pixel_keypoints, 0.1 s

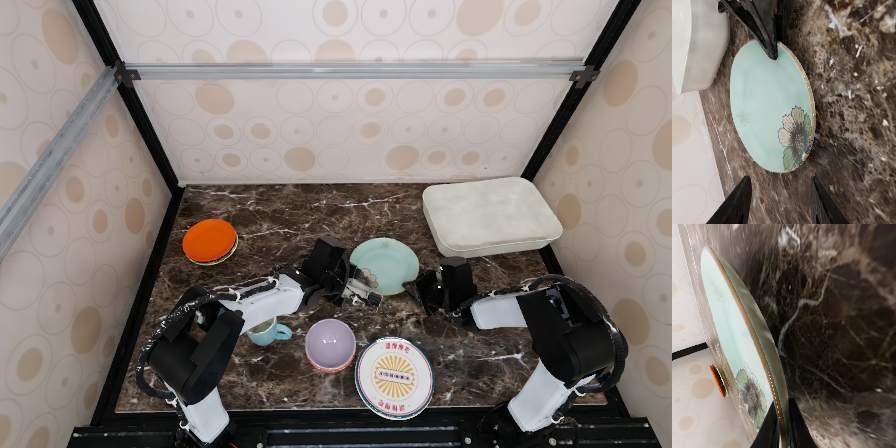R 189 165 977, -53 -6 85, 37 88 29, 8. L 51 138 910, 57 9 82, -34 93 13, 40. Camera 894, 1 -62 -78

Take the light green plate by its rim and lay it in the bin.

R610591477572580480574591475 L492586500516599500524566500
